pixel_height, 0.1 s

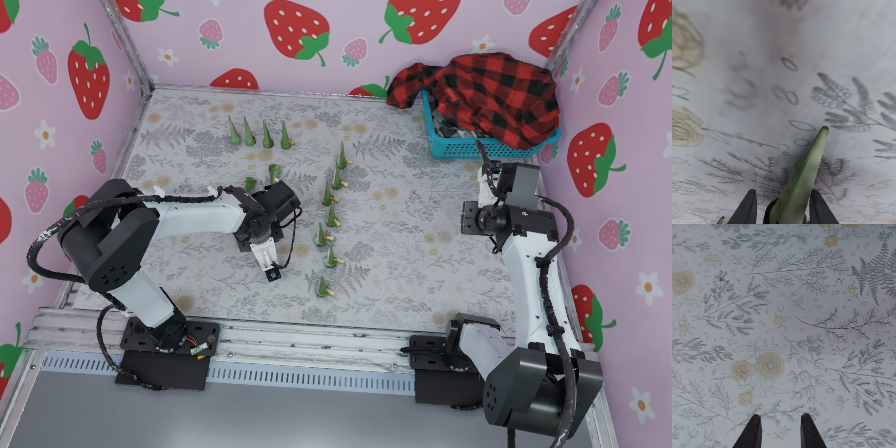R 315 720 427, 4 83 56, 100 0 -6, 22. L -163 853 440, -12 94 33, -92 2 -38, 30. Camera 876, 2 87 49, 100 -2 0

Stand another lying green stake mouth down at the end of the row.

R475217155500500500501 L258242010496499502470
